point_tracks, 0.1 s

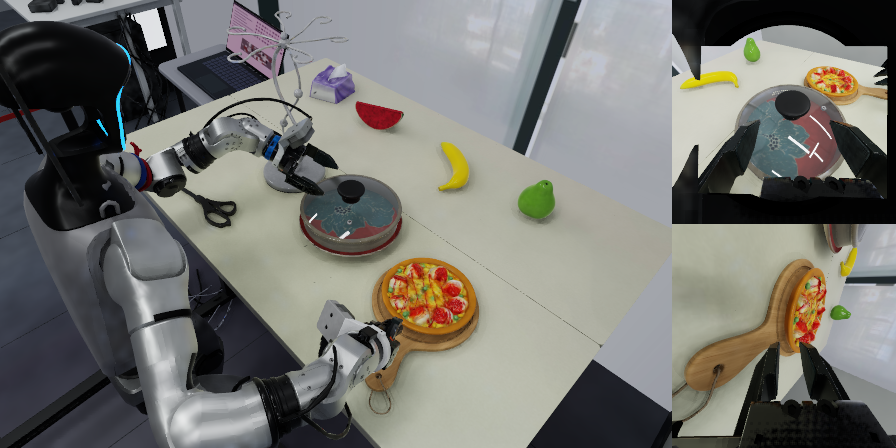R 91 171 696, 47 -1 88, 37 -91 -21, 22. L -19 -90 868, 87 48 8, -30 66 -69, 82. Camera 666, 0 -71 -70
0: (361.5, 353.4, 0.591)
1: (388.5, 344.0, 0.701)
2: (399.0, 321.2, 0.692)
10: (272.3, 147.5, 0.858)
11: (317.8, 193.9, 0.832)
12: (334.3, 163.5, 0.903)

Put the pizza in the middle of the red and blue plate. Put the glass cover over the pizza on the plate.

0: (361.7, 353.4, 0.591)
1: (388.6, 343.8, 0.701)
2: (398.9, 321.5, 0.692)
10: (273.0, 147.7, 0.857)
11: (318.7, 193.9, 0.831)
12: (335.1, 163.3, 0.902)
